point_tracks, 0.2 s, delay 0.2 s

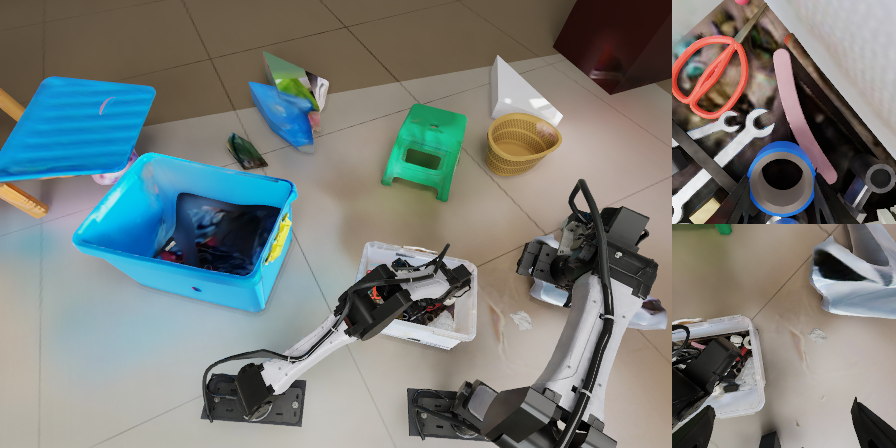R 425 95 711, 17 13 98, 92 33 -20, 92. L 209 219 1055, -25 25 94, 81 -47 34, 41. Camera 1030, 0 -57 -82
0: (575.1, 270.8, 0.593)
1: (517.2, 261.0, 0.722)
2: (574.7, 280.8, 0.699)
10: (424.8, 294.3, 0.943)
11: (413.0, 291.5, 1.066)
12: (398.0, 302.5, 1.045)

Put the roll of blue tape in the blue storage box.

0: (575.2, 270.8, 0.593)
1: (517.3, 261.0, 0.722)
2: (574.7, 280.7, 0.699)
10: (428.8, 286.2, 0.903)
11: (416.3, 284.0, 1.025)
12: (402.1, 294.5, 1.008)
